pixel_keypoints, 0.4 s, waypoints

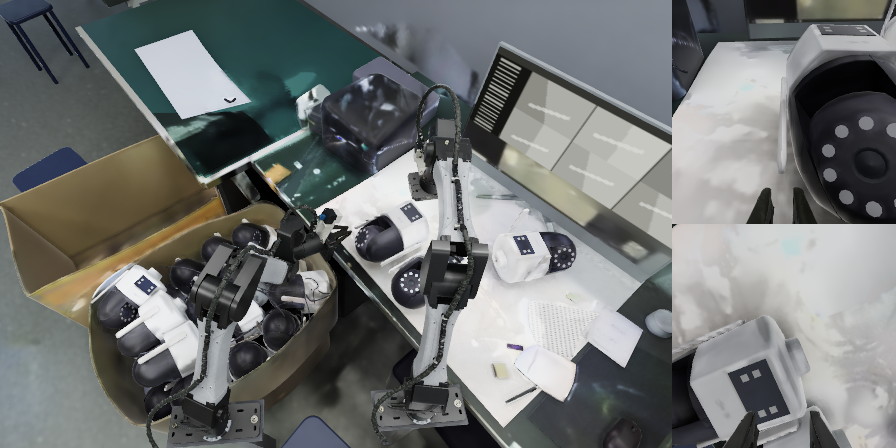R 222 -72 993, -3 29 96, 99 -12 6, 33. L 28 21 1069, 85 -29 44, 51 71 -50, 14. Camera 981, -1 -55 -83

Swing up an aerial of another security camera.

R593433521569467514592465515 L472532500514520498506503502
